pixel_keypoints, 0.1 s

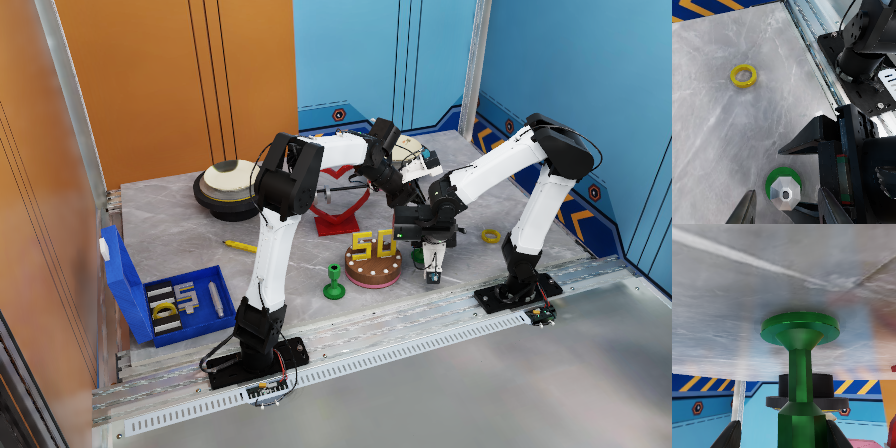R 223 30 1375, 2 12 99, -100 -1 3, 50. L 202 -42 1325, 75 53 39, 1 59 -81, 39. Camera 920, 0 -80 -60

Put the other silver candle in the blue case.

R595509501603519501571518500 L552428500591481499589460499
